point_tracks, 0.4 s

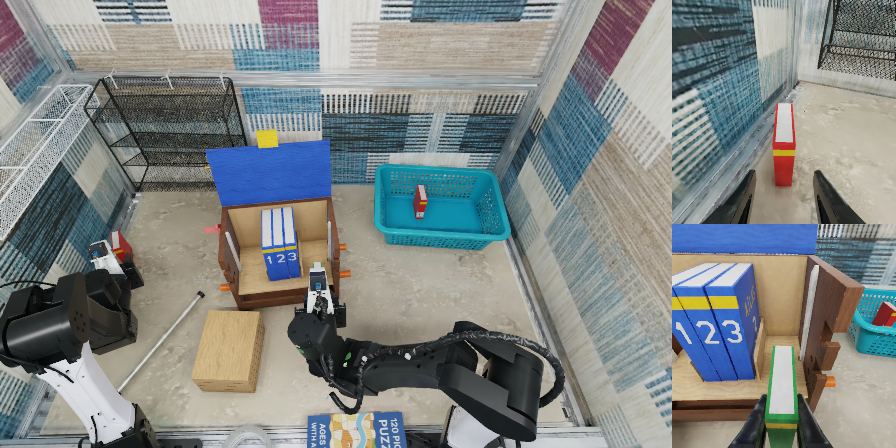R -37 136 816, -9 -62 78, 100 -7 6, 20. L -549 92 952, -39 -56 73, 92 -30 25, 43. Camera 876, 0 -63 -78
0: (322.3, 333.7, 0.722)
1: (309.6, 287.4, 0.814)
2: (328.0, 285.9, 0.817)
10: (116.6, 293.3, 0.864)
11: (131.8, 256.3, 0.960)
12: (105.2, 264.5, 0.944)

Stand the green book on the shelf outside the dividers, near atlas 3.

0: (318.3, 312.8, 0.749)
1: (309.4, 269.3, 0.840)
2: (318.4, 268.4, 0.841)
10: (116.6, 293.3, 0.864)
11: (132.0, 256.3, 0.960)
12: (105.0, 264.6, 0.944)
